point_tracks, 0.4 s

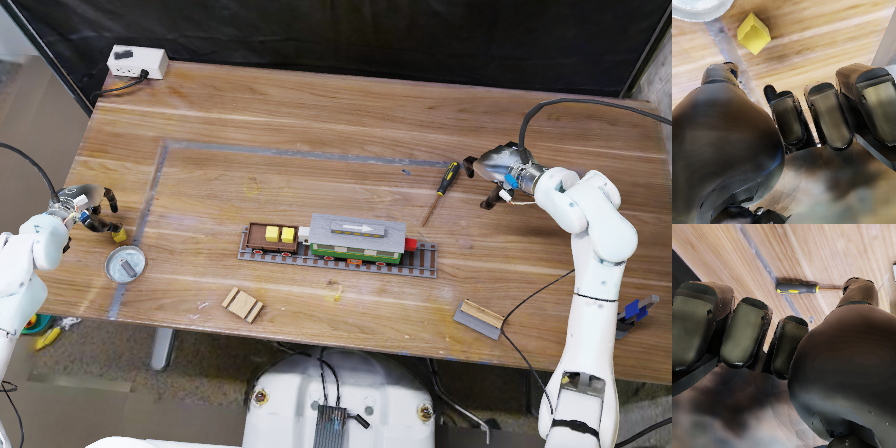R 297 -69 1096, -20 39 90, 25 91 -34, 58, tips 30 -124 247, 32 -196 248, 32 -137 144, 51 -142 133, 63 -144 118. L -490 -12 1189, 14 40 90, -43 -80 42, 33, tips -43 144 235, -43 186 235, -17 148 143, 1 156 132, 19 161 122. Camera 1135, 0 -44 -90
0: (509.6, 161.3, 0.988)
1: (474.3, 173.5, 1.109)
2: (487.4, 207.3, 1.083)
3: (0.030, -0.124, 0.247)
4: (0.032, -0.196, 0.248)
5: (0.032, -0.137, 0.144)
6: (0.051, -0.142, 0.133)
7: (0.063, -0.144, 0.118)
10: (85.1, 194.0, 1.081)
11: (112.7, 209.1, 1.200)
12: (118.9, 228.0, 1.178)
13: (-0.043, 0.144, 0.235)
14: (-0.043, 0.186, 0.235)
15: (-0.017, 0.148, 0.143)
16: (0.001, 0.156, 0.132)
17: (0.019, 0.161, 0.122)

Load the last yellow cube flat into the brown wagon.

0: (509.6, 161.3, 0.988)
1: (474.3, 173.2, 1.110)
2: (487.6, 207.7, 1.083)
3: (0.030, -0.125, 0.247)
4: (0.032, -0.195, 0.248)
10: (86.6, 203.9, 1.107)
11: (113.4, 217.6, 1.227)
12: (119.7, 237.0, 1.203)
13: (-0.043, 0.145, 0.235)
14: (-0.042, 0.186, 0.235)
